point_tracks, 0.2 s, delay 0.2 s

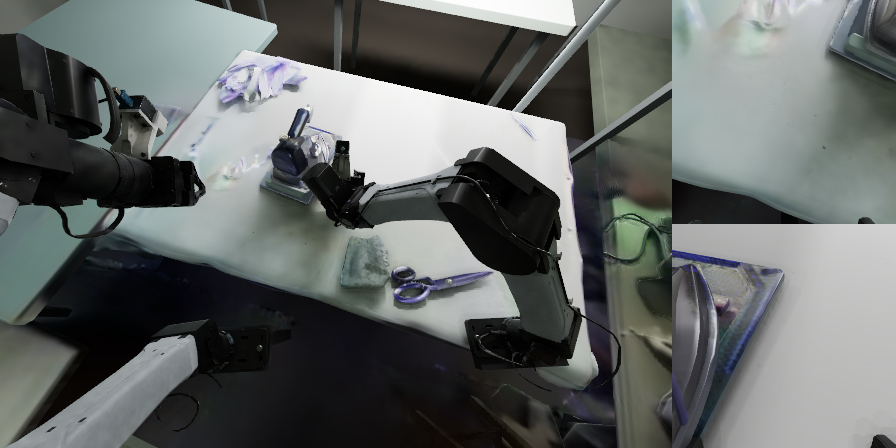R 13 -145 660, 3 -61 79, 100 7 2, 78. L -267 -58 397, -3 -1 100, 100 -4 3, 70. Camera 562, 2 -39 -92
0: (339.6, 194.2, 0.565)
1: (323.0, 171.0, 0.659)
2: (357.8, 173.6, 0.660)
10: (113.9, 176.8, 0.277)
11: (205.6, 189.2, 0.399)
12: (151.1, 190.9, 0.396)

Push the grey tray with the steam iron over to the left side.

0: (332.6, 196.2, 0.555)
1: (311.9, 173.6, 0.646)
2: (347.8, 174.8, 0.656)
10: (113.8, 176.6, 0.277)
11: (205.6, 189.0, 0.399)
12: (151.1, 190.7, 0.396)
